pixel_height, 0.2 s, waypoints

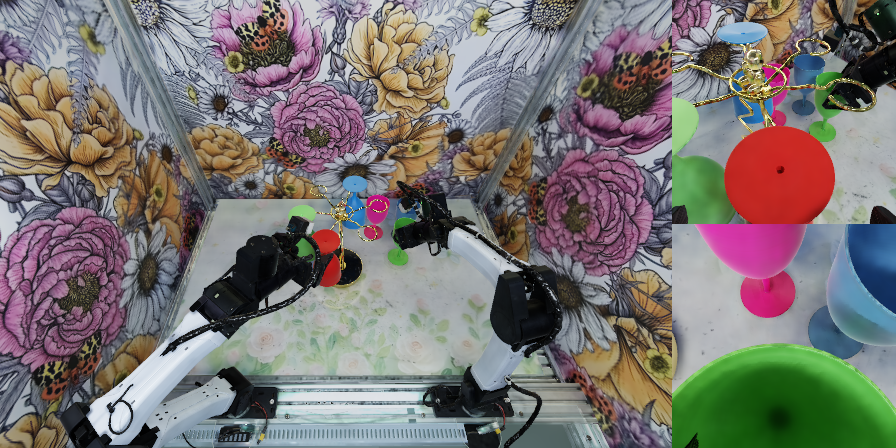R 230 729 579, -27 79 55, 90 0 43, 78. L -54 550 395, 55 35 76, 81 0 -59, 93. Camera 878, 0 76 65, 100 0 0

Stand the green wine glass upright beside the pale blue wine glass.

R406234145503500499459 L320241322502500498501
